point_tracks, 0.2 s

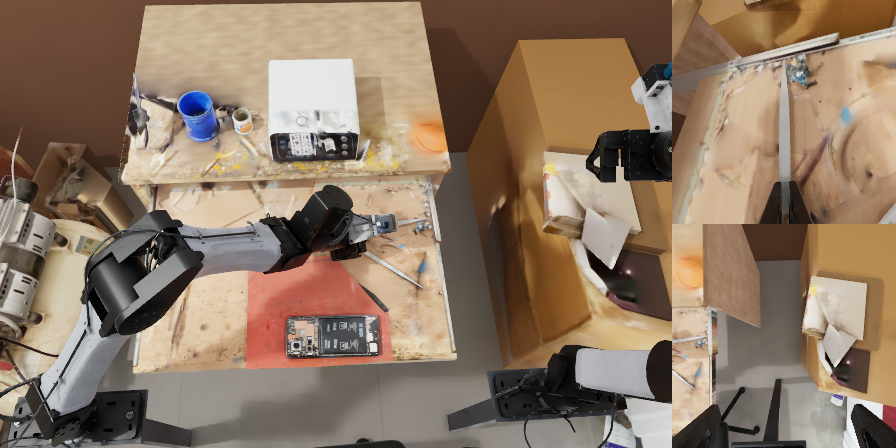R 417 -89 711, -5 0 100, 100 -2 5, 95. L 65 8 967, 66 -9 74, 17 99 -3, 7. Camera 885, 3 -44 -90
0: (688.1, 150.3, 0.591)
1: (586.2, 162.9, 0.708)
2: (663.5, 162.0, 0.714)
10: (328.2, 234.5, 0.878)
11: (370.5, 234.8, 0.967)
12: (368.2, 221.2, 0.968)

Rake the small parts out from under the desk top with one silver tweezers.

0: (688.1, 150.4, 0.591)
1: (586.2, 162.9, 0.708)
2: (663.4, 162.0, 0.714)
10: (319.1, 235.1, 0.862)
11: (365.7, 231.8, 0.946)
12: (363.4, 221.7, 0.947)
